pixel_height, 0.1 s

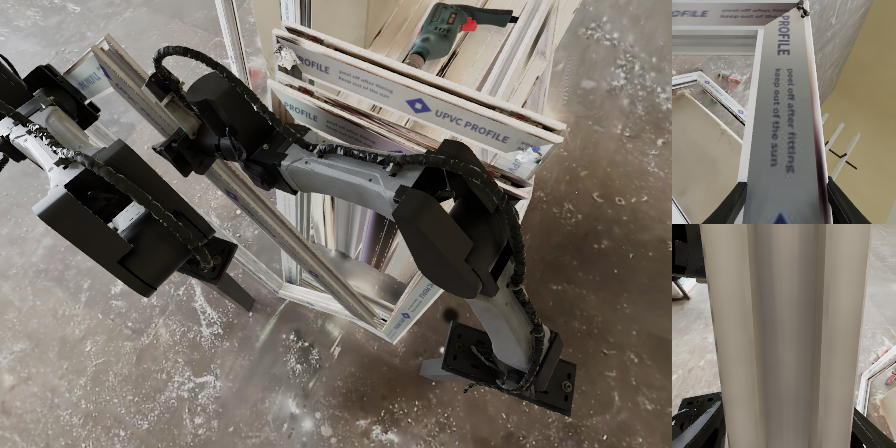R -262 522 368, -82 40 40, 47 8 88, 79. L -456 526 460, -25 52 81, -52 -78 34, 50. Camera 1285, 0 93 37, 100 0 0

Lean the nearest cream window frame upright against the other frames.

R149102827505501508501 L078088766502503502458
